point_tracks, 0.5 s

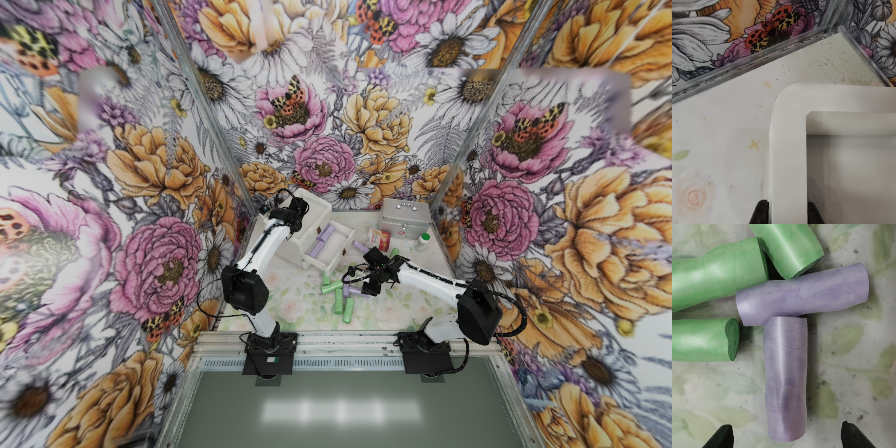R 127 273 831, -35 55 76, 26 -72 65, 60. L -260 23 820, -60 11 80, 50 -72 48, 17. Camera 901, 1 -65 -76
0: (378.9, 276.6, 0.740)
1: (363.1, 294.5, 0.805)
2: (366.1, 277.7, 0.856)
10: (287.0, 226.5, 0.724)
11: (279.1, 226.1, 0.829)
12: (273.5, 232.4, 0.811)

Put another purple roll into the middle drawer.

0: (379.3, 278.2, 0.741)
1: (364.0, 296.0, 0.808)
2: (367.0, 278.8, 0.859)
10: (287.0, 226.5, 0.725)
11: (278.1, 227.2, 0.825)
12: (274.6, 231.1, 0.815)
